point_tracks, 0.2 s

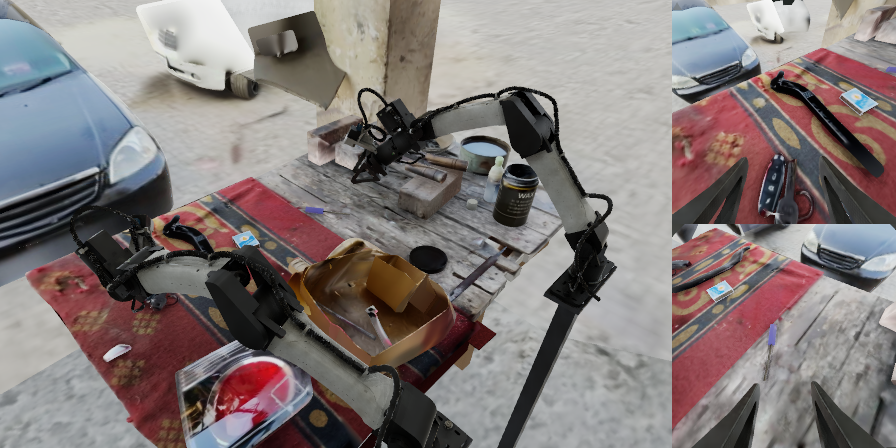R 55 -136 1256, -75 49 45, 12 -57 81, 52. L -397 84 998, -10 -14 98, 99 -3 10, 72. Camera 758, 0 -80 -60
0: (391.2, 150.3, 1.202)
1: (355.0, 181.2, 1.227)
2: (357.2, 168.4, 1.285)
10: (136.1, 276.3, 0.880)
11: (175.7, 261.6, 1.003)
12: (132.2, 263.4, 0.994)

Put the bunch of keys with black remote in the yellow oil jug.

0: (375.3, 156.7, 1.204)
1: (338.2, 184.3, 1.238)
2: (343.0, 171.8, 1.291)
10: (142.3, 284.4, 0.900)
11: (182.4, 269.6, 1.022)
12: (140.1, 272.3, 1.017)
